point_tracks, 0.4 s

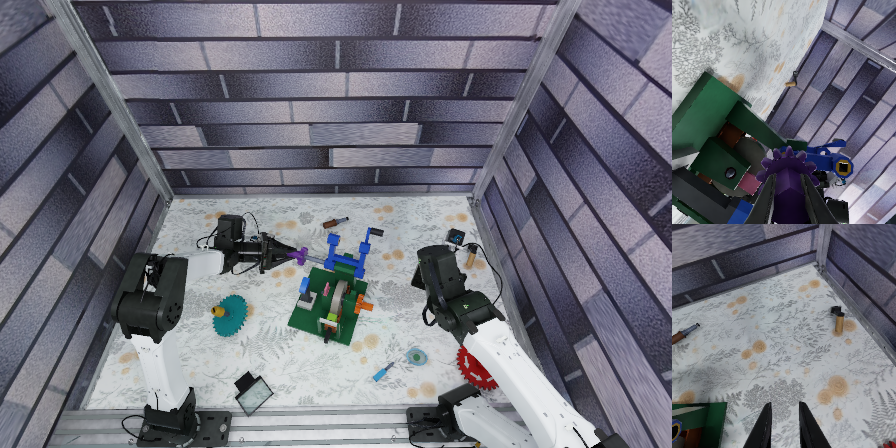R 239 101 780, 22 -24 95, 94 32 -13, 21. L -129 84 935, 95 5 32, 16 -93 -34, 20. Camera 903, 0 -63 -78
0: (439.7, 287.4, 0.666)
1: (427.2, 263.1, 0.782)
2: (444.1, 269.0, 0.777)
10: (248.0, 252.3, 0.897)
11: (291.9, 247.0, 0.928)
12: (290.3, 259.5, 0.942)

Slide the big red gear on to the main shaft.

0: (439.6, 287.5, 0.666)
1: (427.2, 263.2, 0.783)
2: (443.9, 269.1, 0.777)
10: (252.0, 253.1, 0.895)
11: (295.5, 250.9, 0.929)
12: (294.7, 257.2, 0.936)
